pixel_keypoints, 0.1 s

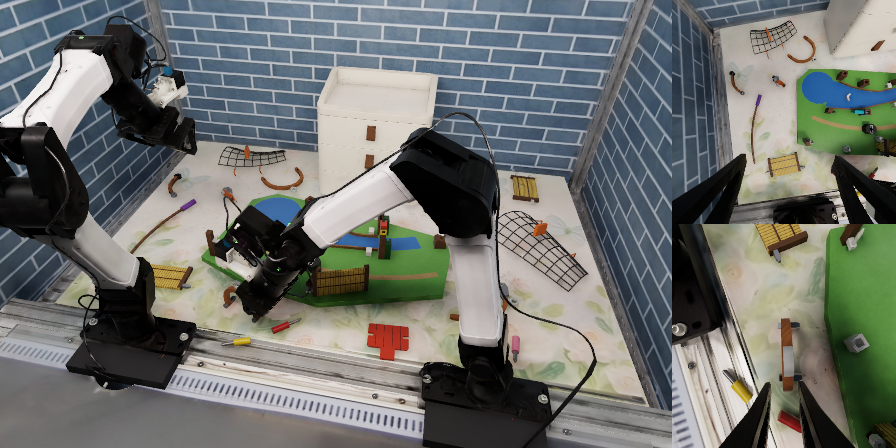R -153 149 871, -42 53 74, 52 -53 67, 28. L -321 -155 906, 19 38 90, 93 23 -30, 92. Camera 704, 0 -79 -62

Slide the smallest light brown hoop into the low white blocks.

R440574505411626506425605502 L301326500360389500313375500
